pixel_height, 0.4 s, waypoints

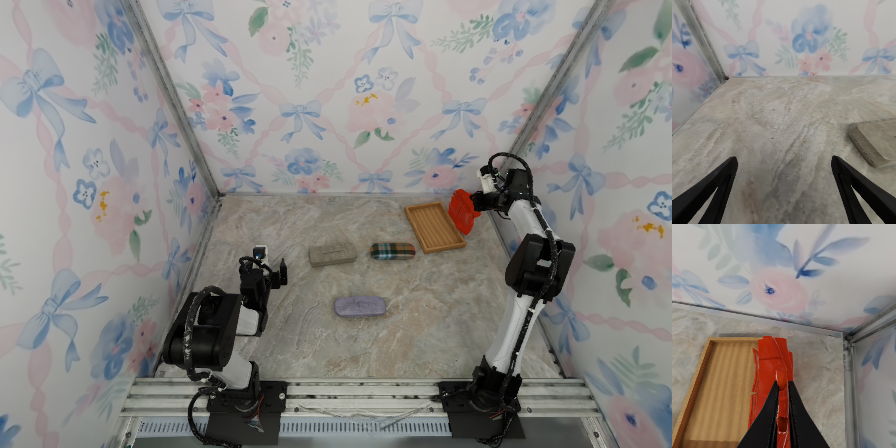R 511 737 730, -17 65 74, 98 1 22, 9. L -211 803 493, -3 31 95, 100 2 2, 93. Camera 875, 1 77 63, 100 -2 0

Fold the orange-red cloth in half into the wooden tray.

R457204114498501500492 L267262071
